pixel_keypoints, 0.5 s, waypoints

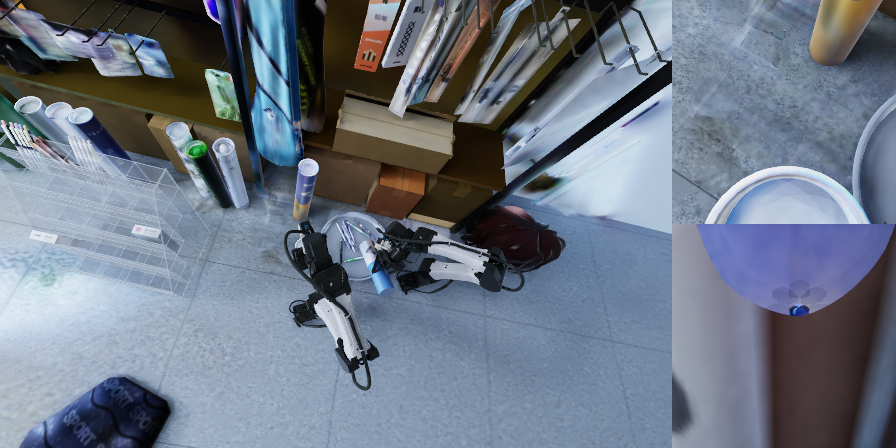R 173 190 1131, -59 69 41, 74 26 62, 63. L -101 77 946, -35 -28 90, 92 -29 27, 66. Camera 1193, 14 -40 -91

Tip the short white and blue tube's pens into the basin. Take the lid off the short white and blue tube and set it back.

R561527503537560490548567476 L480556500481530498459540501
